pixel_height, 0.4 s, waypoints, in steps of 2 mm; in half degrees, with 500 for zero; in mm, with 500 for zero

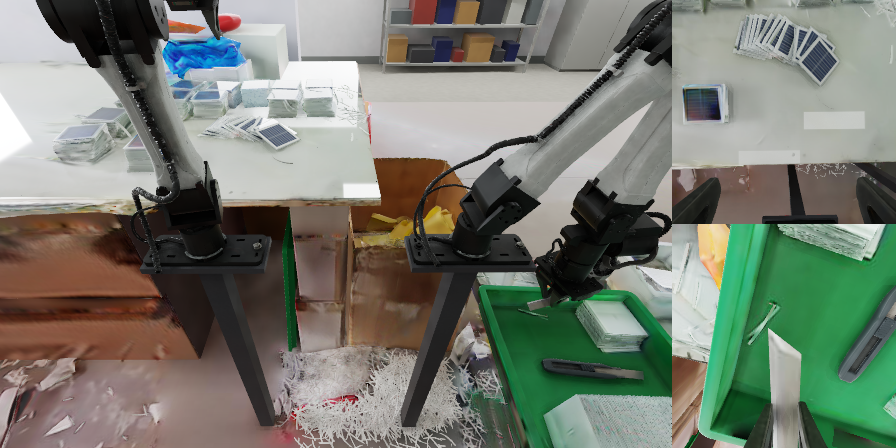R 453 563 427, 9 99 5, 29 2 -96, 17. L -269 115 688, 2 89 45, 100 -2 -1, 94. Camera 1205, 0 64 77, 100 0 0

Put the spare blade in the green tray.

R559313314499542495483 L190033545
